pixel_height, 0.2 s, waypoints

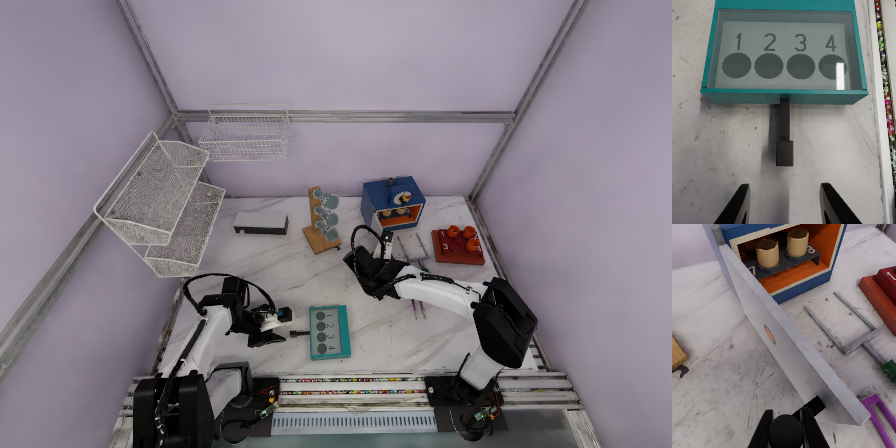R 149 751 467, 25 58 77, 95 0 -31, 17. L -152 819 262, 64 76 5, 8 0 -100, 42. Camera 882, 1 78 63, 100 -1 0

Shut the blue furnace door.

R393256131501486501497 L282331063499500501500
